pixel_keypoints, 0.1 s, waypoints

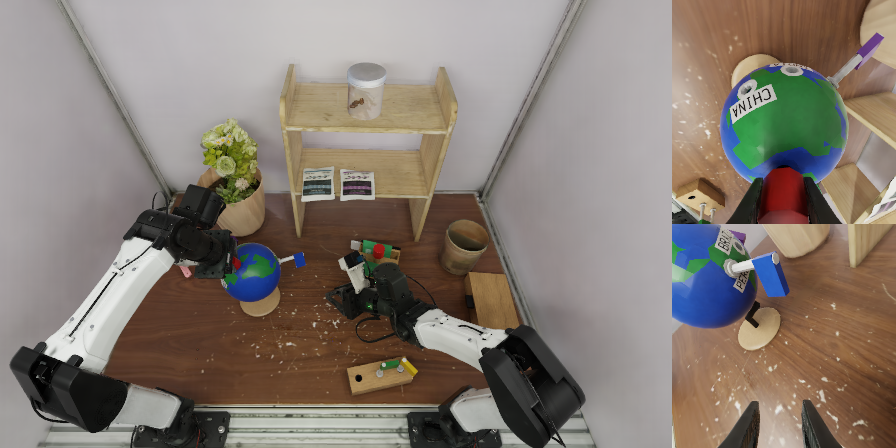R -4 176 849, -77 -2 64, 63 -20 75, 29. L -240 90 771, 18 34 92, 3 -94 34, 29. Camera 883, 0 -64 -77

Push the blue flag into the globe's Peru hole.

R547612473505606502522601498 L368535502397546500396569504
